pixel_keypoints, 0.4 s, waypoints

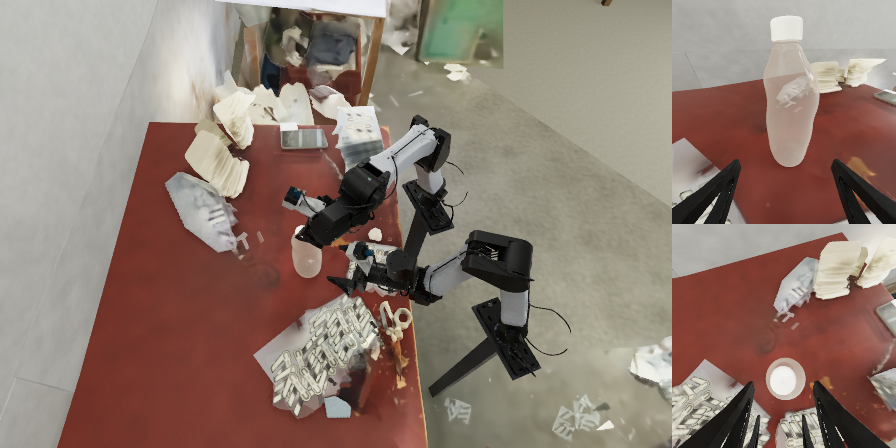R -75 5 958, -65 16 74, 33 -82 47, 63. L 4 107 1068, -93 -20 31, 34 -80 49, 95. Camera 1079, 0 -52 -85

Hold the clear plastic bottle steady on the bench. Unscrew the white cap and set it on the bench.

R497500534461531533472493529 L518561529484518519469569521
